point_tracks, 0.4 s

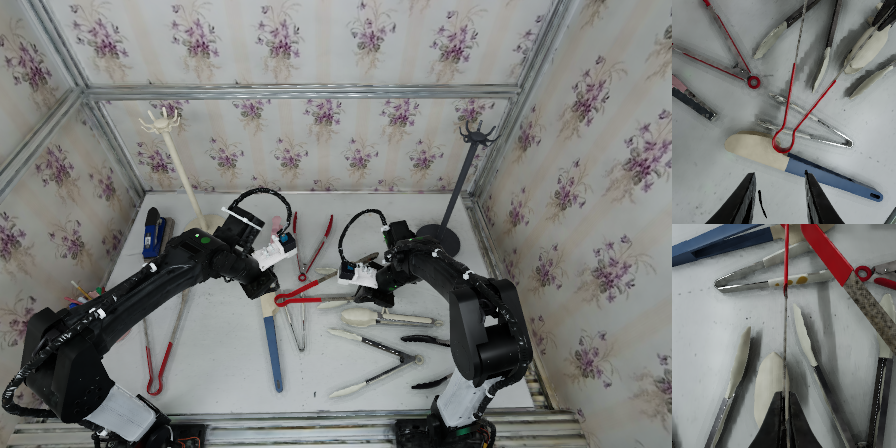R 57 184 886, -61 52 60, 2 -74 67, 4. L -149 133 824, 36 38 85, 58 63 -52, 36. Camera 891, 2 -65 -76
0: (392.5, 276.9, 0.814)
1: (358.9, 302.1, 0.878)
2: (358.6, 293.7, 0.894)
10: (241.0, 267.3, 0.722)
11: (277.3, 290.3, 0.810)
12: (265.7, 273.1, 0.839)

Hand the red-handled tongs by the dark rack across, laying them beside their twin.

0: (384.9, 273.6, 0.813)
1: (349.3, 299.6, 0.869)
2: (348.4, 292.4, 0.882)
10: (241.0, 267.2, 0.722)
11: (277.3, 290.3, 0.810)
12: (265.7, 273.2, 0.839)
